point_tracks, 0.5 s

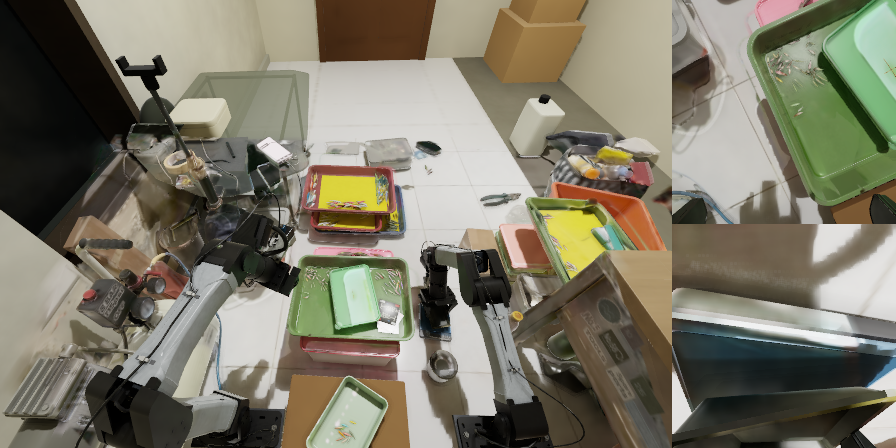R 360 317 1020, 11 91 40, 99 -12 0, 68. L -143 131 734, 22 30 93, 89 32 -32, 91. Camera 1041, -3 -65 -76
0: (437.9, 285.3, 0.972)
1: (424.6, 314.5, 1.020)
2: (449.2, 311.5, 1.020)
10: (258.2, 267.7, 0.622)
11: (298.8, 283.4, 0.716)
12: (262.8, 266.9, 0.751)

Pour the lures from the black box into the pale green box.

0: (438.0, 286.6, 0.985)
1: (424.1, 315.2, 1.032)
2: (447.0, 312.9, 1.034)
10: (258.2, 267.7, 0.622)
11: (298.9, 283.5, 0.716)
12: (262.7, 266.9, 0.751)
